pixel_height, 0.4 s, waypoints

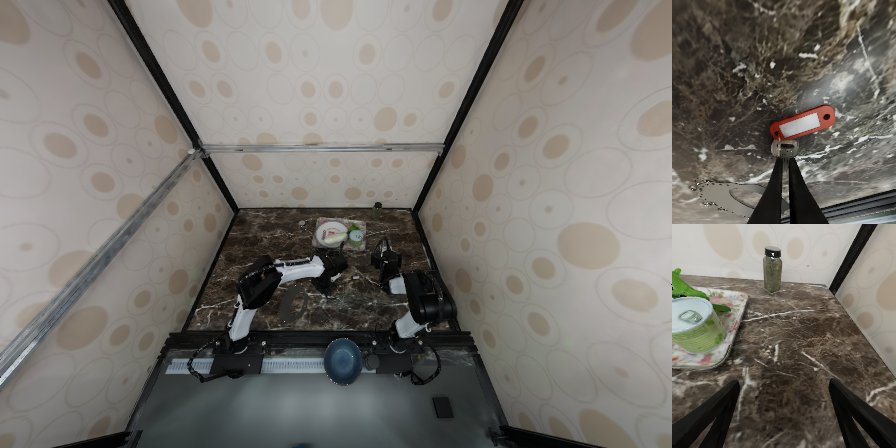R 247 830 503, 16 46 87, 98 -13 -12, 95. L -54 884 335, -5 100 -3, 71 1 -70, 6. Camera 903, 0 77 64, 100 0 0

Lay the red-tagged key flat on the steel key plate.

R385254073 L325288040503500496496
